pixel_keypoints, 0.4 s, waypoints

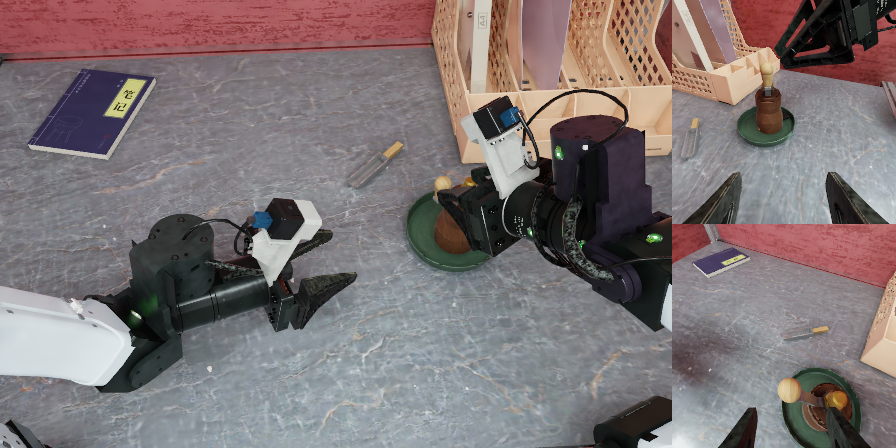R 143 -40 674, -51 -27 82, 81 -48 34, 47. L -2 38 670, 88 -24 40, 43 74 -52, 60. Camera 714, 0 -56 -83

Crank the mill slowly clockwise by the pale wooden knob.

R693478529593457525632421522 L397596500515596498482509502
